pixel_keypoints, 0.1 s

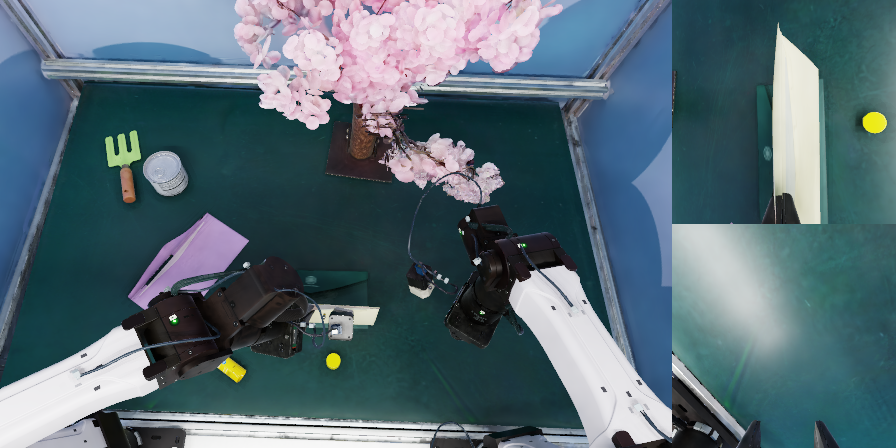R 204 166 733, -8 52 85, 55 -69 47, 31. L -44 128 677, 47 4 88, -5 100 -2, 1. Camera 843, 2 -41 -91

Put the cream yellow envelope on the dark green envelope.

R652610500619669502630636498 L416652489467641490468624490
